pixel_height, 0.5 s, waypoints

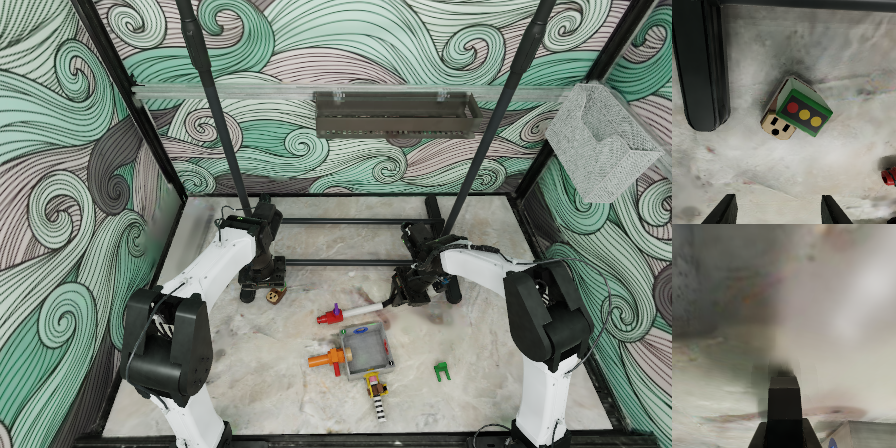R 163 811 398, -38 92 -6, 25 5 -97, 14. L -161 733 398, 0 100 9, 100 0 5, 47. Camera 844, 1 78 63, 100 -1 0

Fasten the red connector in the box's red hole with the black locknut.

R396301033497507499486 L221278078518500503505
